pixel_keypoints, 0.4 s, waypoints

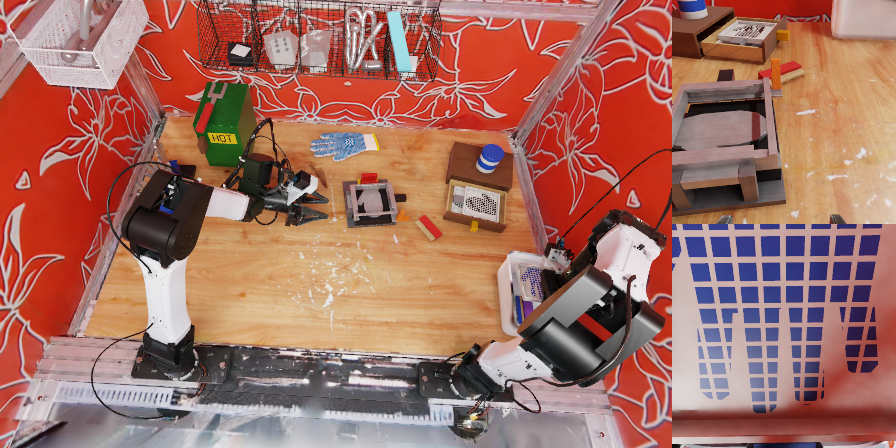R 450 179 762, -6 68 73, 99 13 -5, 22. L -31 -39 908, 96 16 23, -2 87 -50, 43. Camera 857, 2 -50 -86

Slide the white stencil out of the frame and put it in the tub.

R733587551698631546712634546 L440464500487495498488459502
